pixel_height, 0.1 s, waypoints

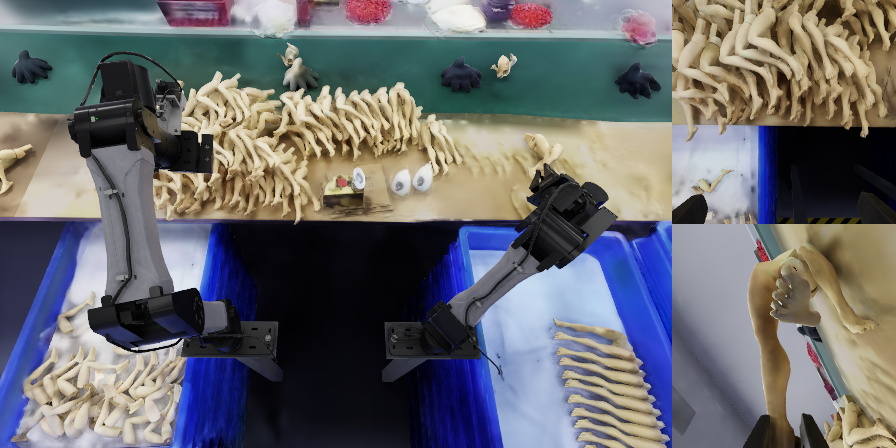R 544 788 571, 11 21 97, -48 87 -14, 20. L -281 566 436, -1 88 48, 100 1 0, 92. Camera 884, 0 89 46, 100 -1 0

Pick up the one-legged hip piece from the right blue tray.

R543169103501500499480 L186158318
